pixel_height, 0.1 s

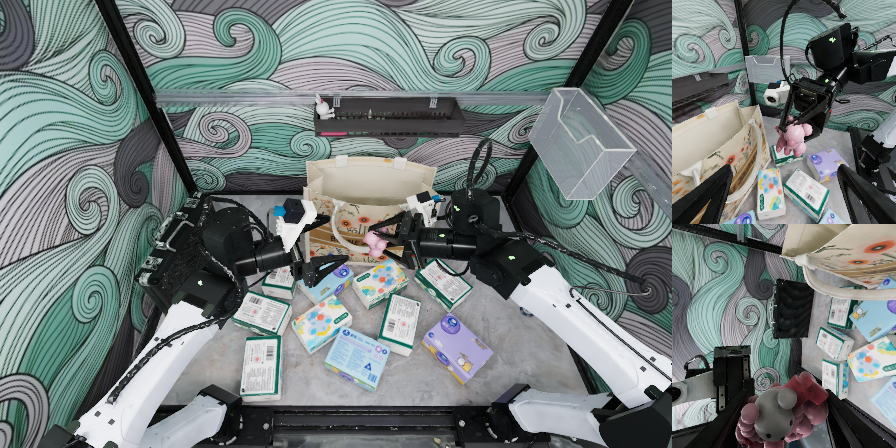R 87 525 399, -88 33 33, 36 93 2, 65. L -5 488 371, 94 8 35, 35 1 -94, 94. Camera 880, 0 77 64, 100 0 0

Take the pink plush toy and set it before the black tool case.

R374231392510492511496 L336239402503507499500
